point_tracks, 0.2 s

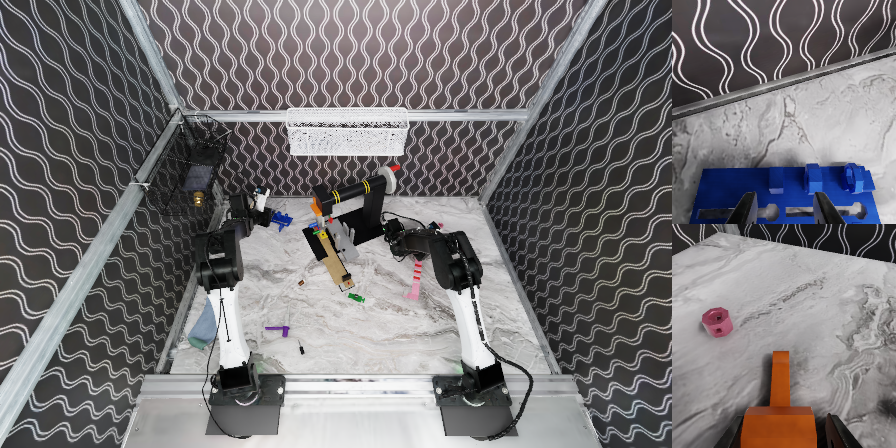R 366 78 1077, 83 -3 56, 41 71 -57, 47. L -267 -53 1114, 31 -27 91, 93 28 -23, 35. Camera 900, 0 -63 -78
0: (409.7, 246.5, 1.009)
1: (425.7, 237.9, 1.096)
2: (436.3, 251.0, 1.058)
10: (251.4, 218.4, 1.005)
11: (275.0, 212.6, 1.108)
12: (263.0, 209.0, 1.121)

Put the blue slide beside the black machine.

0: (409.7, 246.5, 1.009)
1: (425.7, 237.8, 1.096)
2: (436.2, 251.0, 1.058)
10: (250.5, 219.2, 1.009)
11: (273.9, 213.5, 1.113)
12: (261.7, 209.8, 1.125)
